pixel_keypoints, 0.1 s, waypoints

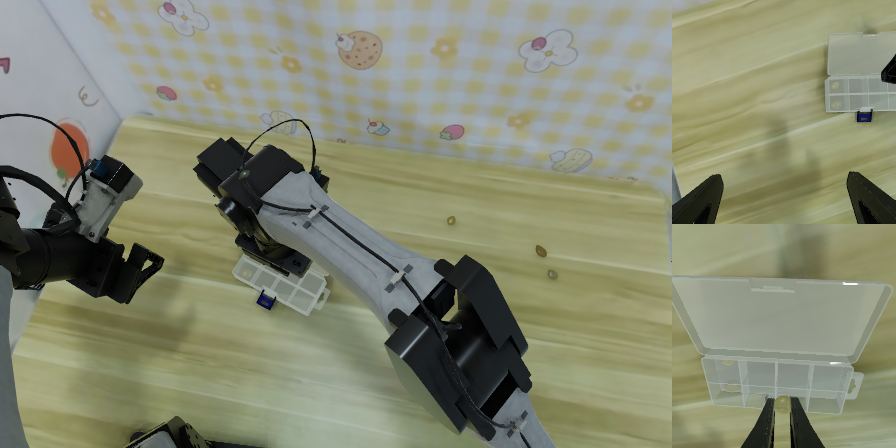R -75 52 703, 0 37 93, 89 43 -17, 13. L -268 31 610, 27 -1 96, 88 42 -24, 91. Camera 723, -5 -41 -91

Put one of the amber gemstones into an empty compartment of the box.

R427497497432536496444546500 L214548500329566500260508501
